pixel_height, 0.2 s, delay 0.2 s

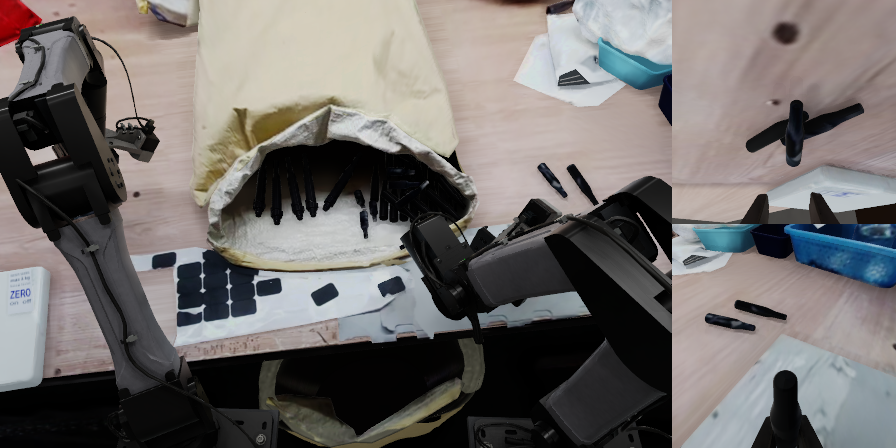R 248 658 377, 75 32 57, 61 -2 -79, 14. L -445 638 500, -36 89 -28, 62 0 -78, 27. Camera 717, -5 84 54, 100 6 0

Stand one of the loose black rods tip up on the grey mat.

R532249046500500501486 L087196062500500500499
